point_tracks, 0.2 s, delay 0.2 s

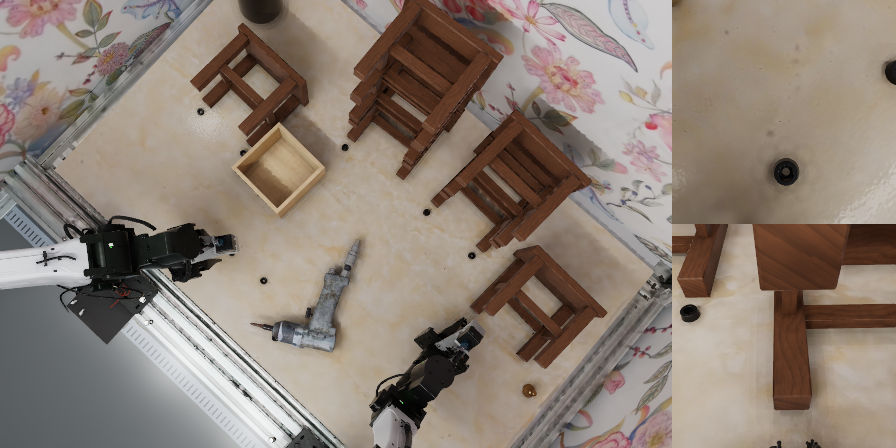R 255 205 1091, 64 -55 54, 69 72 -10, 14. L -245 56 1087, 49 4 87, 16 98 -13, 33. Camera 1146, 0 -13 -99
0: (429.9, 366.6, 1.026)
1: (456.7, 319.5, 1.092)
2: (468.8, 332.0, 1.089)
10: (168.2, 252.8, 0.983)
11: (215.4, 265.0, 1.084)
12: (212.0, 239.2, 1.091)

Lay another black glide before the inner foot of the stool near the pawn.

0: (429.5, 366.5, 1.027)
1: (457.2, 320.8, 1.094)
2: (467.2, 331.2, 1.091)
10: (168.3, 252.7, 0.983)
11: (215.6, 265.1, 1.084)
12: (212.1, 239.1, 1.090)
